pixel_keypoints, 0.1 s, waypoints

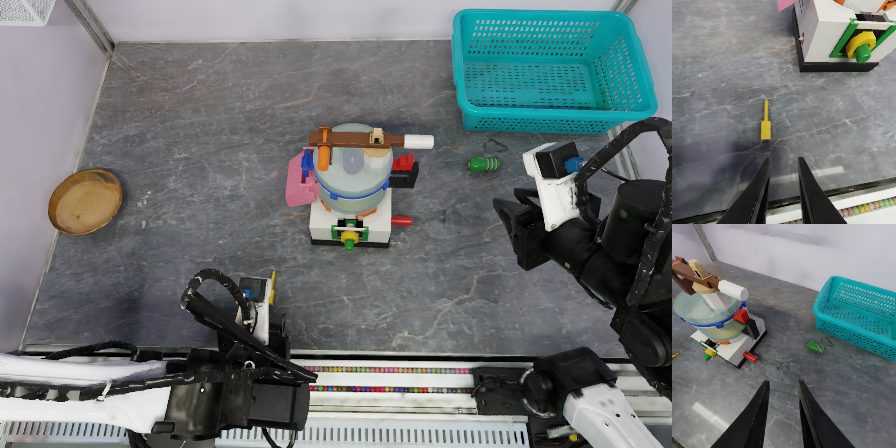R 237 -31 528, -32 -51 80, 90 -41 10, 29. L -102 156 634, 19 -33 92, 98 9 -17, 28. Camera 693, -3 -38 -92

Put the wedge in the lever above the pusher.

R747542503660479503687459505 L398717515437641516411636508
